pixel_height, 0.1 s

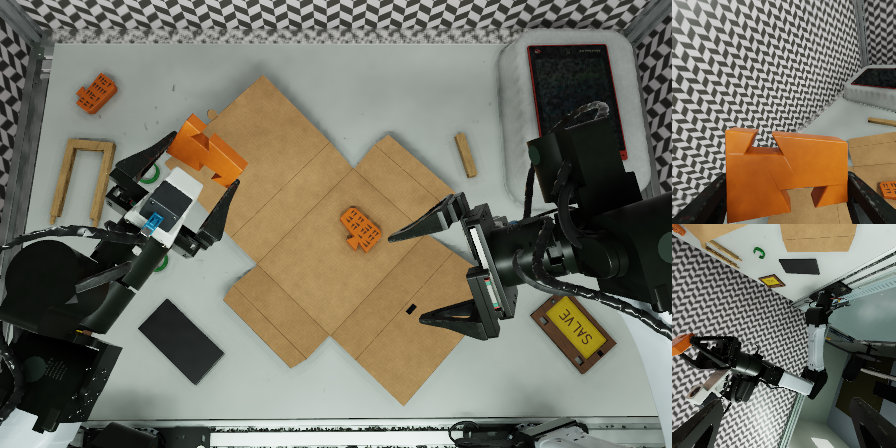R 88 512 73, -84 53 -14, 37 36 -86, 90. L -143 498 192, 52 10 85, 76 40 -51, 76. Camera 851, 1 97 25, 100 -1 0

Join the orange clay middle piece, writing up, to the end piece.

R427292382507498524501 L214186373508515485485
